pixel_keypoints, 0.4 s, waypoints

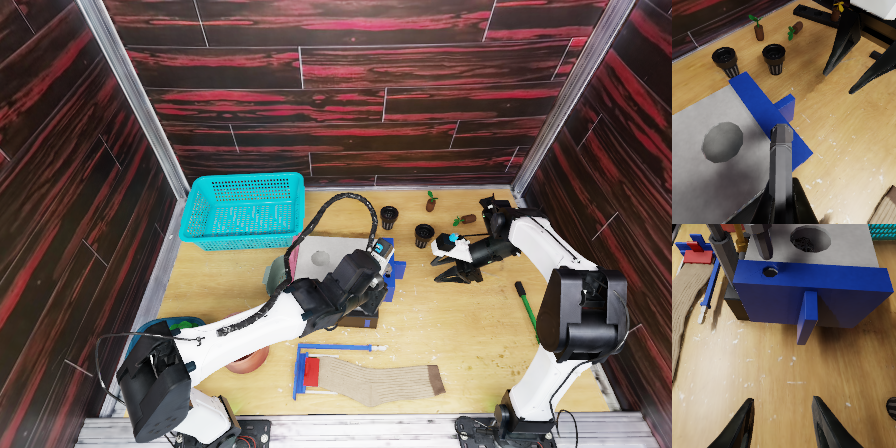R 251 114 858, -73 43 53, 0 -77 63, 40. L 91 124 784, 51 -9 85, 76 51 -40, 12. Camera 882, -1 -63 -78

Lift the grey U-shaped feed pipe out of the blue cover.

R648541500604584502599556496 L514603507546590503540581498
